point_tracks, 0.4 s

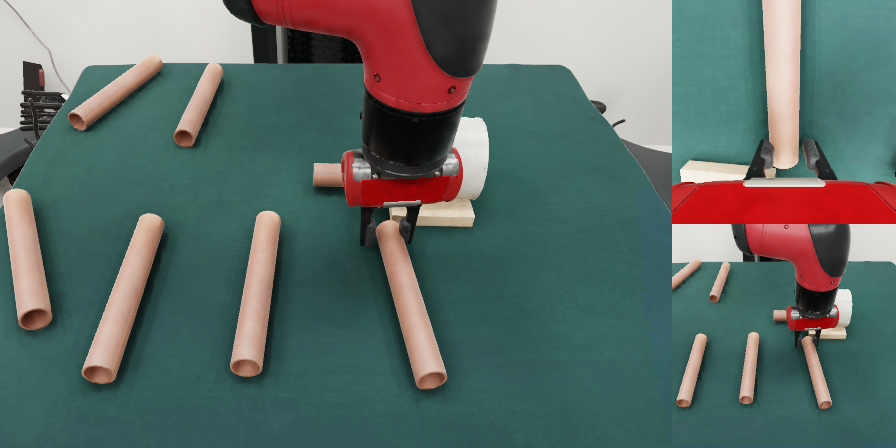R 57 13 554, -3 73 69, -99 6 -11, 26. Camera 404, 3 -73 -68
0: (405.4, 138.6, 0.472)
1: (413.1, 234.9, 0.557)
2: (369.0, 237.5, 0.552)

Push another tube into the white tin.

0: (407.9, 113.7, 0.455)
1: (409.5, 218.0, 0.539)
2: (375.8, 219.8, 0.535)
